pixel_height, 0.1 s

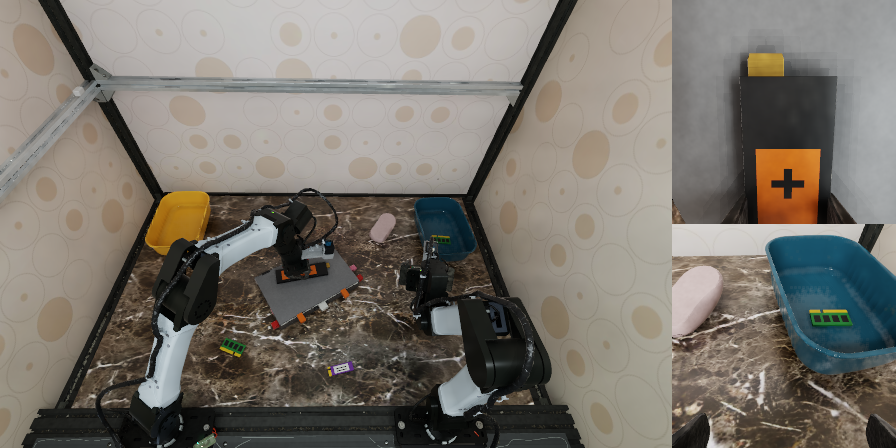R 271 792 517, 19 44 88, 98 -9 -17, 93. L -78 822 515, 26 96 6, 22 1 -98, 41. Camera 875, 2 76 65, 100 -2 0

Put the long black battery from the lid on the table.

R425266083 L303269062500500500490
